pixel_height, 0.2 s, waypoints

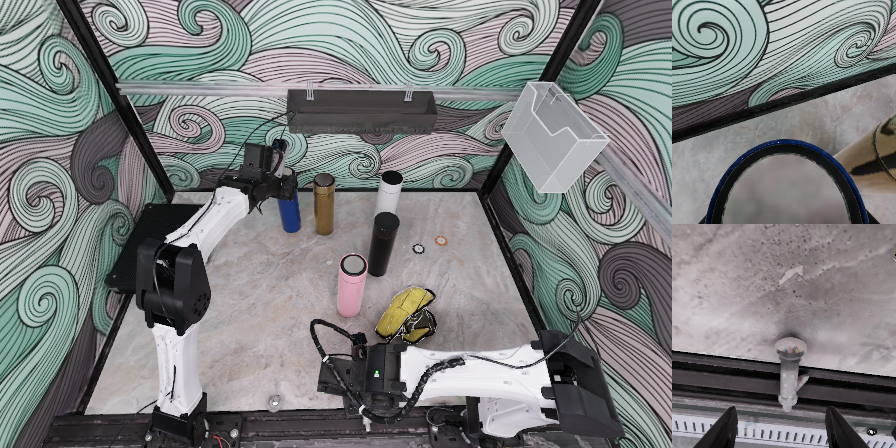R 77 754 145, -3 100 5, 99 2 16, 58. L -131 618 662, 24 61 75, 95 0 -30, 65. Camera 828, 2 77 64, 100 -2 0

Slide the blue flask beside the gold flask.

R370402074500504495499 L289185190503495499459
